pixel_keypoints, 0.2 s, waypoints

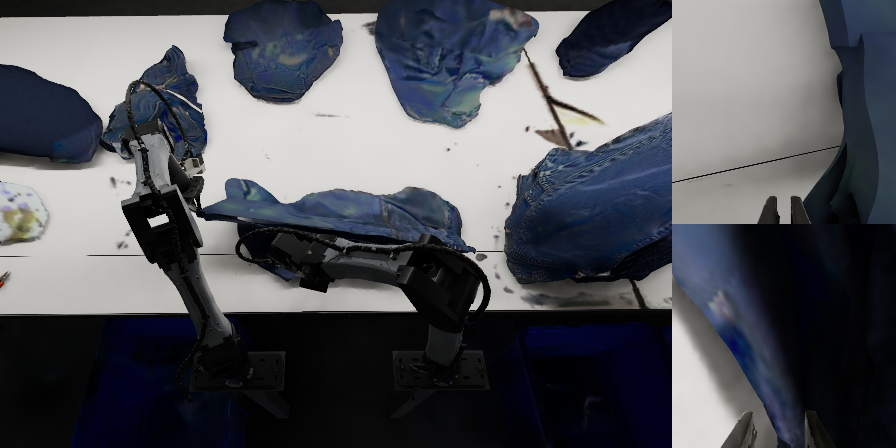R -40 107 971, 1 9 100, 22 -97 8, 29. L -358 -40 1006, 16 57 81, 98 1 -20, 9. Camera 952, -1 -52 -85

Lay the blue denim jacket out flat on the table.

R474564501475576502480543500 L338430500364477501357477499
